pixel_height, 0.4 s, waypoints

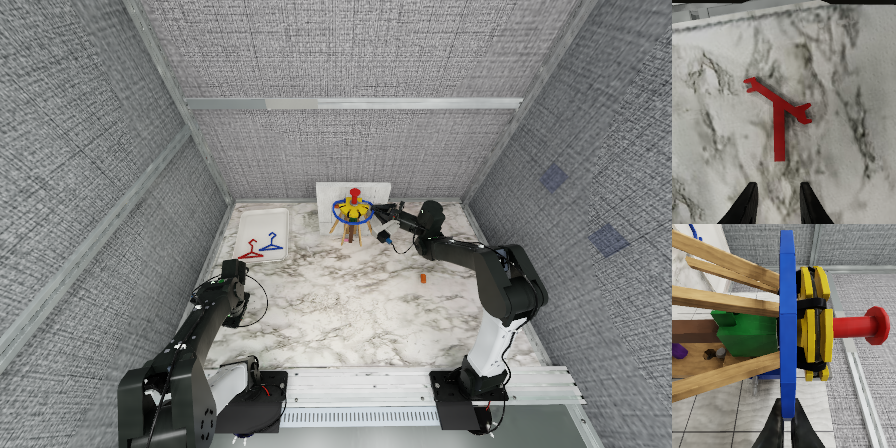R 132 561 536, -86 -1 50, 1 -100 0, 6. L -328 737 238, -36 93 7, 15 -2 99, 32. Camera 796, 0 77 64, 100 0 0

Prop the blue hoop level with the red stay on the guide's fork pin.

R374208236500501499494 L231315060498500501501
